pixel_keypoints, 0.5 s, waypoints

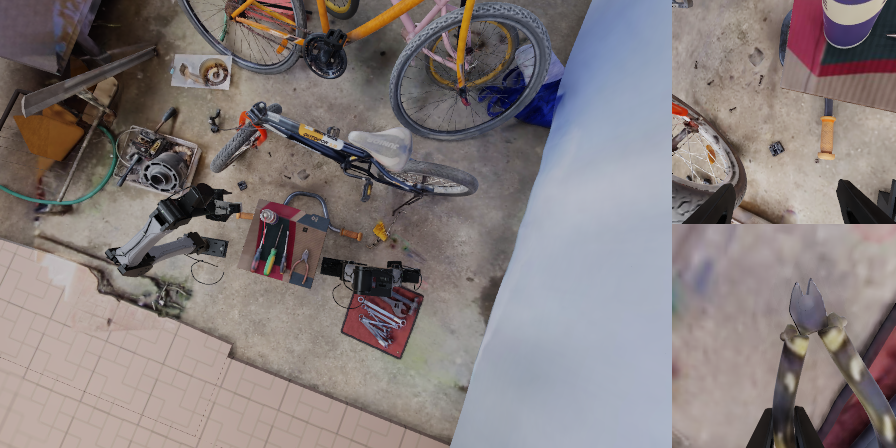R 287 228 1372, 20 7 98, 2 100 -7, 16. L -408 -80 1077, 40 -18 90, -3 98 21, 72. Camera 1445, 1 -8 -100

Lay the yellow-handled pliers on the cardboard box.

R561574488561567488561573489 L369475500395488501394449499
